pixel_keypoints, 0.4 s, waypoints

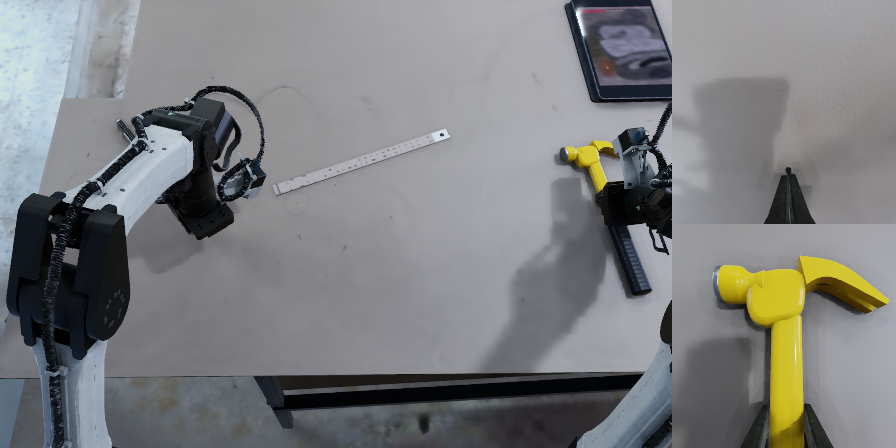R 457 -44 976, -10 -14 99, 99 -11 8, 22. L -214 10 938, -9 49 87, 62 71 -34, 0. Camera 874, 2 -44 -90

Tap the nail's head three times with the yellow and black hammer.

R818469493739464490804453497 L358442483384537470350470499
